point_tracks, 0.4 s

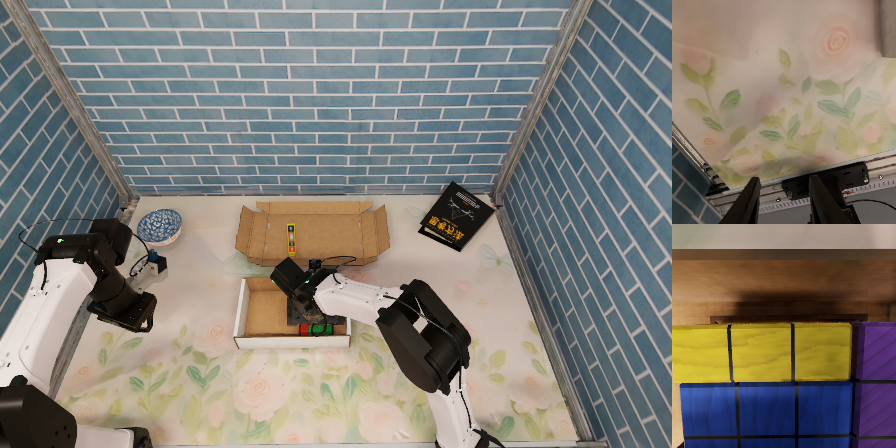R -48 218 952, -1 35 94, 100 -2 2, 81. L -389 197 776, -1 63 77, 95 25 -20, 36. Camera 895, 0 -64 -77
0: (314.1, 306.5, 0.839)
1: (295.5, 314.4, 0.951)
2: (337.2, 313.3, 0.952)
10: (113.2, 293.5, 0.683)
11: (151.5, 327.9, 0.770)
12: (127.5, 319.5, 0.781)

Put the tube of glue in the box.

0: (313.5, 306.3, 0.841)
1: (292.9, 313.7, 0.953)
2: (338.6, 312.5, 0.955)
10: (166.6, 265.5, 0.731)
11: (199.6, 293.9, 0.828)
12: (174.6, 288.6, 0.835)
